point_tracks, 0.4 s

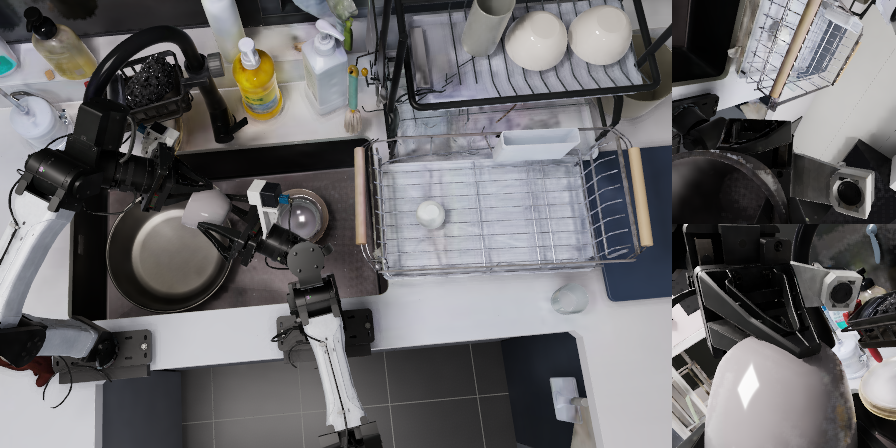R -203 -18 991, -90 -44 -4, 28 -64 72, 72. L -215 -60 968, 86 16 49, 49 -58 -66, 9. Camera 1447, -2 -26 -97
0: (279.5, 244.3, 0.996)
1: (202.8, 231.0, 0.958)
2: (226.1, 196.4, 1.024)
10: (128.9, 172.5, 0.909)
11: (207.3, 181.8, 0.959)
12: (201.4, 192.7, 0.978)

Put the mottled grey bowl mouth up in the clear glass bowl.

0: (279.5, 244.2, 0.996)
1: (208.1, 222.8, 0.972)
2: (221.2, 203.2, 1.008)
10: (126.5, 173.3, 0.903)
11: (204.8, 183.5, 0.955)
12: (200.8, 191.0, 0.969)
